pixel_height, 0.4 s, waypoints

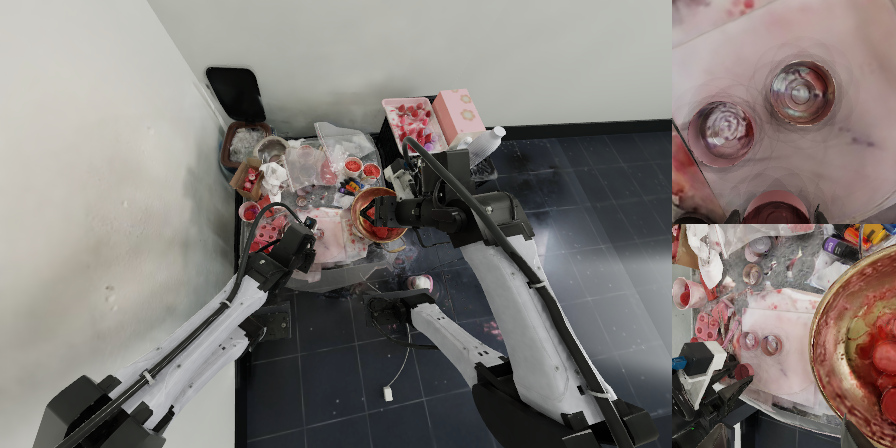R 115 443 162, -52 81 28, 86 50 15, 60. L -70 613 96, 20 92 34, 91 -5 -42, 36. Camera 654, 5 96 29, 100 -5 0

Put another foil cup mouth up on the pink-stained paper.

R387219199522482466501 L303249039502499505496
